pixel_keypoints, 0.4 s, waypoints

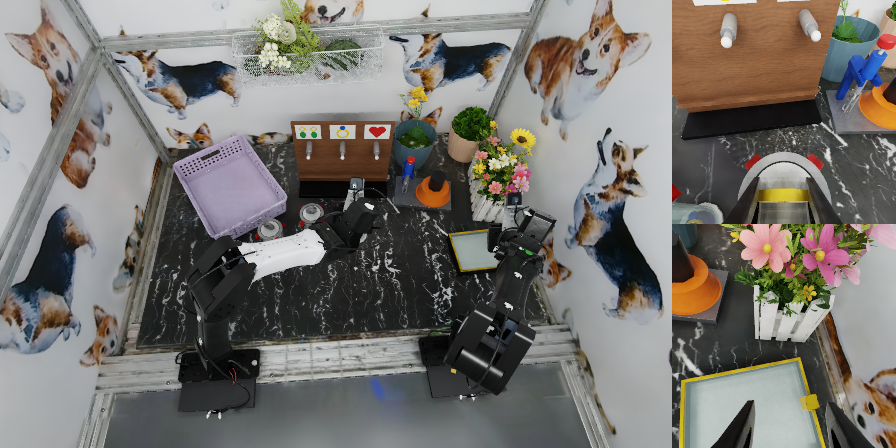R 444 15 963, 20 -29 94, 98 -1 -21, 48. L 55 -51 979, 17 -49 85, 98 12 -13, 30. Camera 977, -2 -52 -85

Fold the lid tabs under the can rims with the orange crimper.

R640522545612499537644499545 L516507516528476517514474514
